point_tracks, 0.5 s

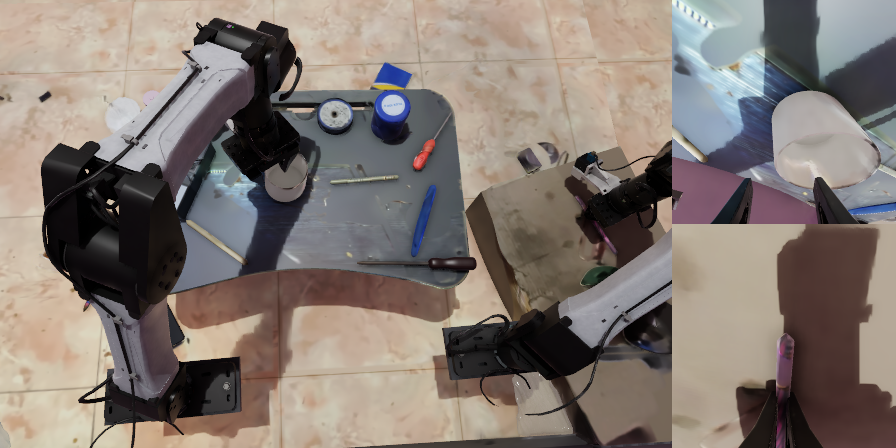R 561 -22 882, -3 27 96, 89 -44 15, 8. L -109 -86 671, 3 45 89, 80 -55 25, 45. Camera 966, 3 -26 -97
0: (632.0, 195.8, 0.767)
1: (586.7, 216.9, 0.880)
2: (596.6, 211.4, 0.884)
10: (255.9, 124.5, 0.564)
11: (286.9, 162.8, 0.679)
12: (254.5, 182.9, 0.663)

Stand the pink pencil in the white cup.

0: (624.5, 181.8, 0.707)
1: (578.2, 205.6, 0.821)
2: (586.0, 201.4, 0.824)
10: (191.8, 134.7, 0.523)
11: (232.5, 167.2, 0.640)
12: (210.4, 191.0, 0.626)
